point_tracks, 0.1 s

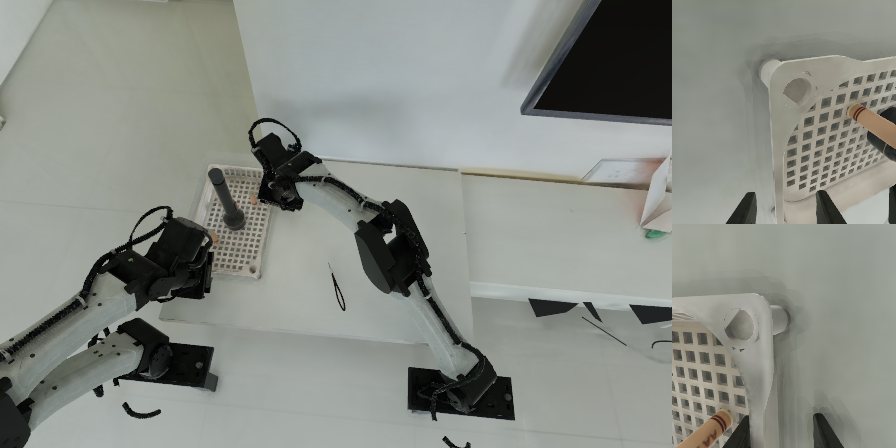R -147 -62 990, -32 15 93, 92 27 28, 35. L -273 97 868, 12 6 99, 9 -99 5, 36. Camera 875, 2 -46 -89
0: (286.1, 187.2, 0.878)
1: (264.9, 195.5, 0.983)
2: (286.7, 202.0, 0.998)
10: (180.5, 272.7, 0.749)
11: (210.0, 256.4, 0.870)
12: (207.2, 282.3, 0.867)

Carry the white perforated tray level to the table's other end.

0: (290.8, 175.1, 0.833)
1: (267.1, 184.0, 0.937)
2: (290.1, 190.6, 0.953)
10: (172.9, 274.7, 0.722)
11: (205.8, 259.0, 0.842)
12: (201.5, 285.8, 0.838)
